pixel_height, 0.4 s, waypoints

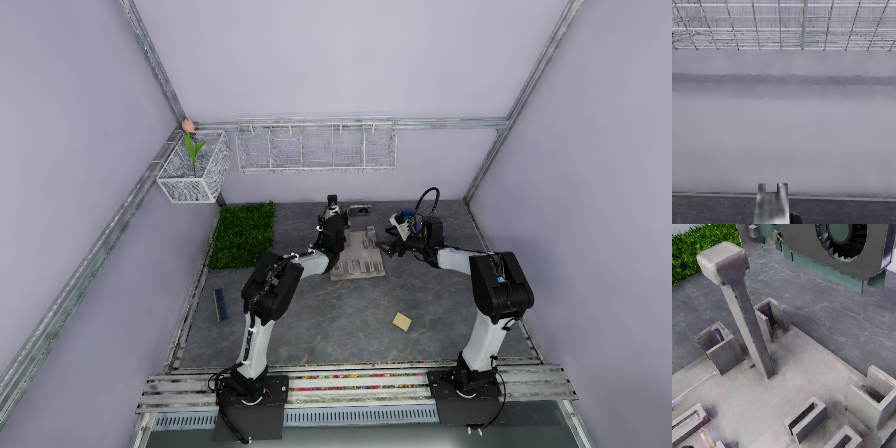R 179 777 570, -81 36 47, 55 16 82, 88. L -14 684 650, -8 1 100, 100 -1 8, 1. Camera 889, 0 77 63, 100 0 0

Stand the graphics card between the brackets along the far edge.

R385235118517496500501 L333211174502501498499
